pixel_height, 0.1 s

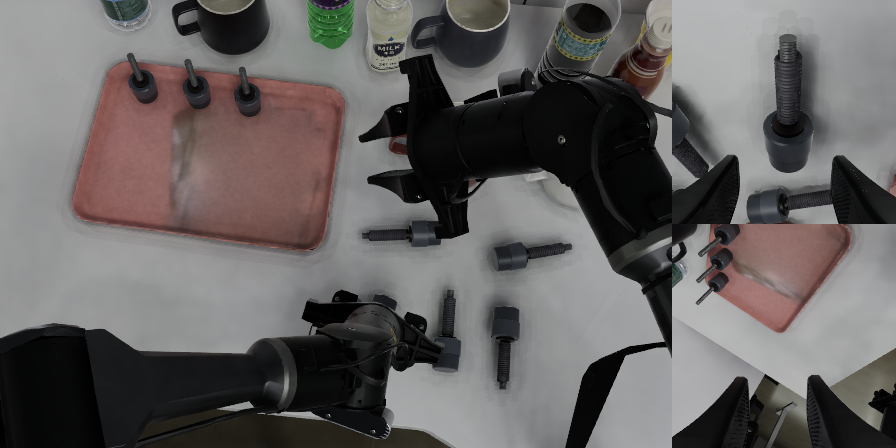R 39 659 300, -57 78 25, 22 44 -87, 29. L 47 894 212, 14 91 40, -94 0 33, 49. Camera 950, 0 94 34, 100 0 0

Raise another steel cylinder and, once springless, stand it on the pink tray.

R381156291500500500501 L377319054500499501501
